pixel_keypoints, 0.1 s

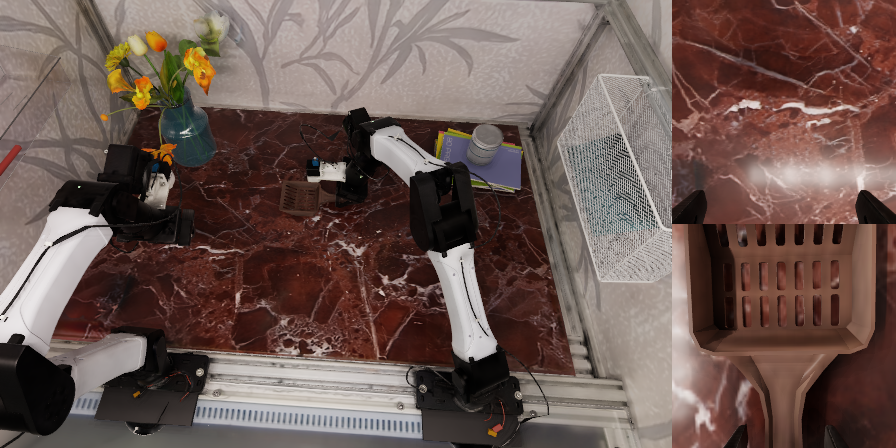R 11 -68 1025, -39 48 79, 5 -84 53, 45. L -327 13 807, 1 18 98, 100 5 -2, 90. Camera 860, 2 -53 -85

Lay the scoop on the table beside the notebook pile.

R526420507505475509506448505 L305493500363512500306508500
